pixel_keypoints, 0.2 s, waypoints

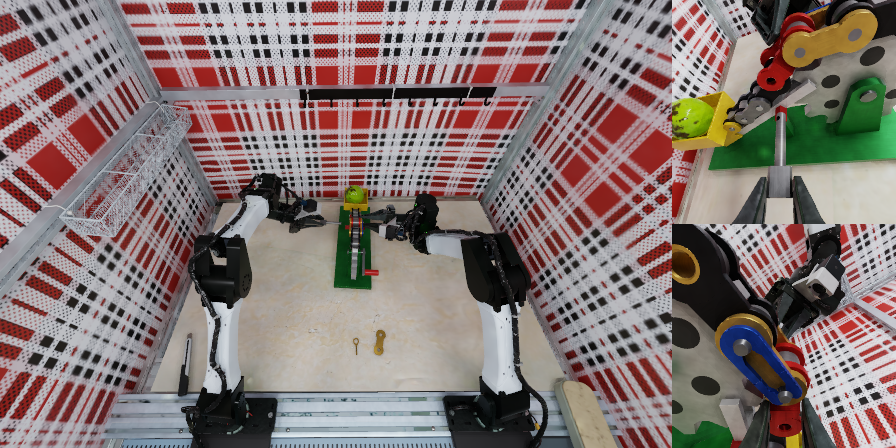R 89 -9 819, -100 -5 7, 3 -95 -30, 21. L -53 -9 848, 88 21 42, -6 93 -35, 18. Camera 806, -1 -64 -77

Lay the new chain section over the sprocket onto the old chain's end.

R567502507528506502529494510 L448483499483501502484491496
